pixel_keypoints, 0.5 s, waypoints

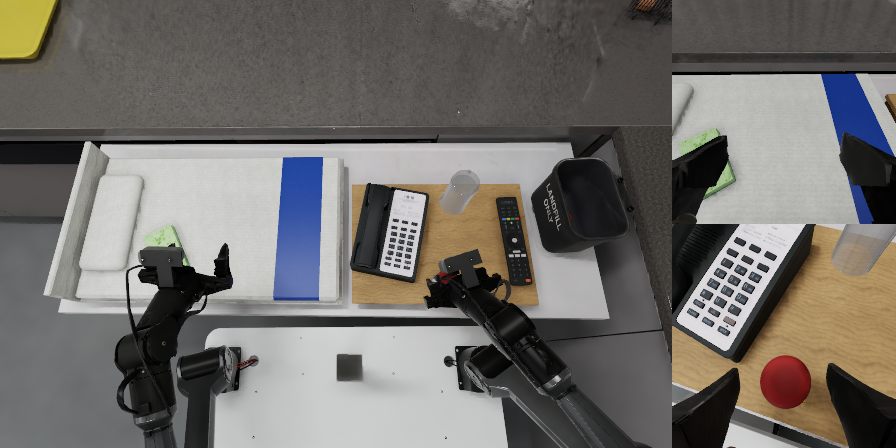R 240 116 809, -15 -23 96, 95 -32 8, 74. L -265 51 730, 4 -62 79, 100 2 -4, 95. Camera 933, -4 -33 -94

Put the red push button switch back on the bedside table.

R662621386602583395650561400 L341610500394540500333538500
